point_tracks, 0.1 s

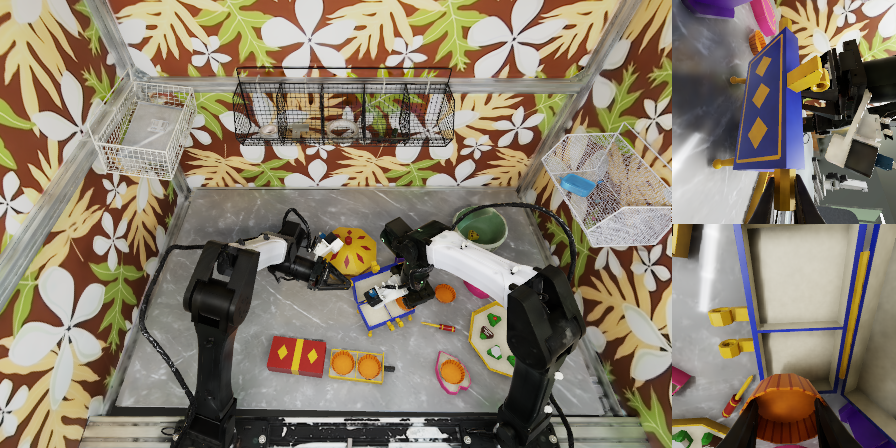R 175 185 881, 1 63 77, -35 -72 60, 38. L 24 151 889, 94 34 0, 13 -37 -92, 14. Camera 888, 0 -63 -78
0: (414.8, 273.3, 0.788)
1: (412.7, 309.2, 0.863)
2: (401.6, 289.2, 0.898)
10: (300.2, 268.0, 0.889)
11: (346.6, 283.0, 0.873)
12: (344.5, 285.9, 0.904)

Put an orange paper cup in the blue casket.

0: (406.8, 270.0, 0.789)
1: (405.7, 307.4, 0.863)
2: (394.2, 284.6, 0.902)
10: (300.2, 268.0, 0.889)
11: (346.2, 283.6, 0.880)
12: (344.9, 285.4, 0.898)
